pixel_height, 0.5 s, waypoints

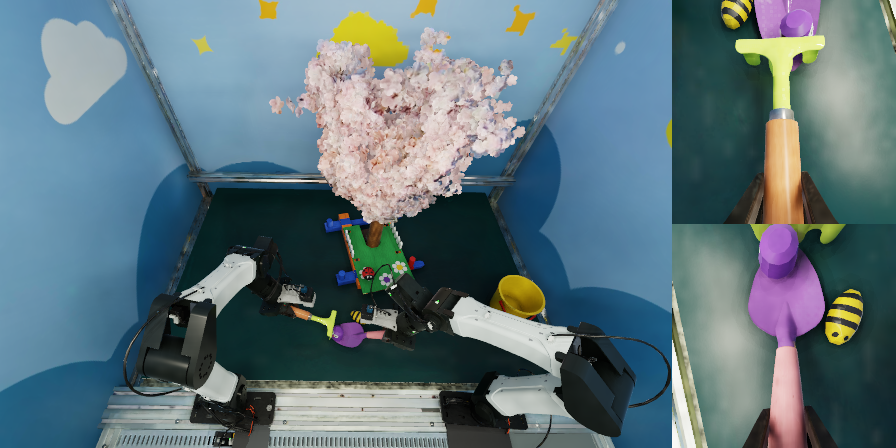R 141 805 287, -39 92 6, 21 2 98, 22. L -109 794 348, 50 86 -13, -21 -3 -98, 22. Camera 870, 1 77 64, 100 -1 0

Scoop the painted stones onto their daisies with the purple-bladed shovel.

R386335065500500500478 L300310081502498499478
